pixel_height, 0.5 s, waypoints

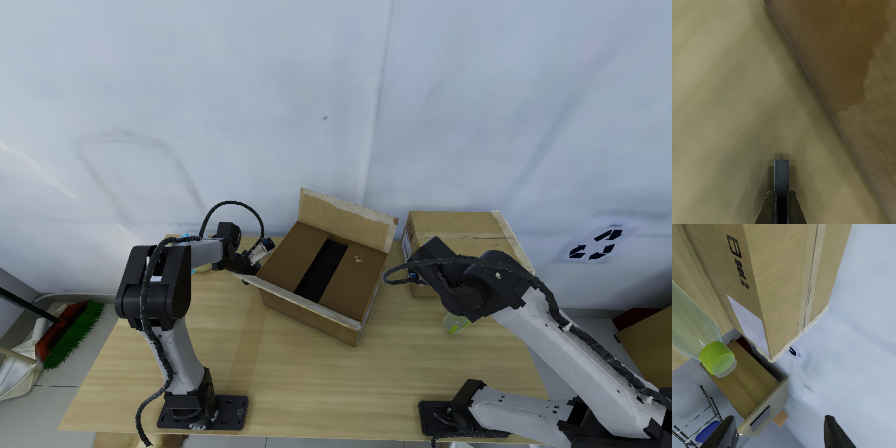R 306 512 329, 52 59 62, 1 -73 68, 54. L -222 792 499, 47 85 25, 60 -9 -80, 8. Camera 810, 2 74 68, 100 -2 0

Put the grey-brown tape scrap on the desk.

R455250348516511548499 L264267024514497496492
